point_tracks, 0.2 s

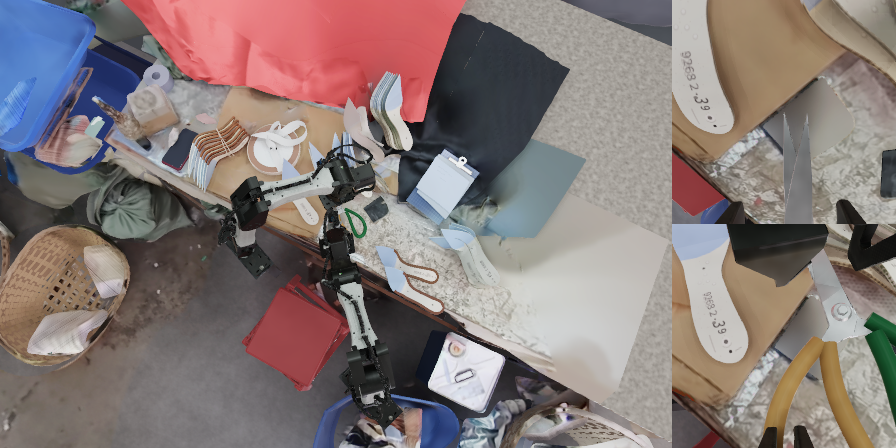R -6 24 1249, -12 -50 86, 99 -16 4, 9. L -5 -77 1268, -8 17 98, 90 -42 15, 46. Camera 1344, 0 -23 -97
0: (338.6, 253.3, 1.146)
1: (329.4, 232.4, 1.249)
2: (338.4, 230.9, 1.250)
10: (337.6, 190.2, 1.151)
11: (343.7, 195.6, 1.273)
12: (325.1, 204.1, 1.264)

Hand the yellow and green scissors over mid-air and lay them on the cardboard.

0: (338.6, 253.3, 1.146)
1: (330.8, 232.2, 1.249)
2: (337.1, 231.2, 1.249)
10: (337.4, 190.3, 1.165)
11: (344.9, 194.8, 1.287)
12: (326.1, 203.6, 1.279)
